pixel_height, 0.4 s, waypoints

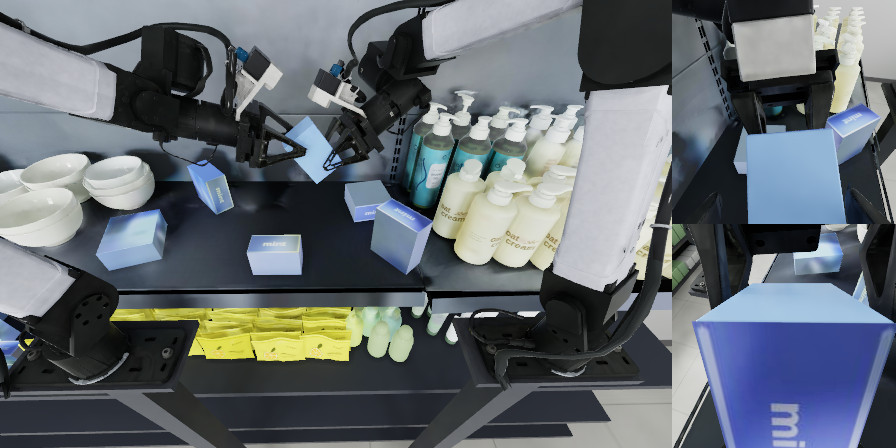R -15 237 442, -77 56 -29, -30 7 95, 39. L -68 200 435, 92 31 23, 24 0 -97, 71. Camera 404, 1 66 75, 100 -1 0

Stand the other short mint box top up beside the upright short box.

R324154176501500503495 L256128228503498500501
